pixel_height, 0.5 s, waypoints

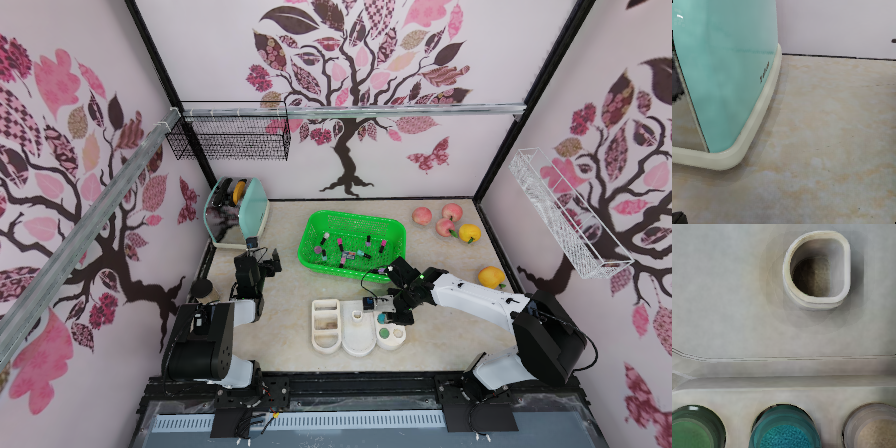R 147 826 321, -34 94 -2, -4 1 100, 27. L -264 769 520, -10 32 94, 99 0 11, 94. Camera 887, -1 76 64, 100 1 0

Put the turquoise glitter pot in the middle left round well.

R388317060498503497515 L261253119
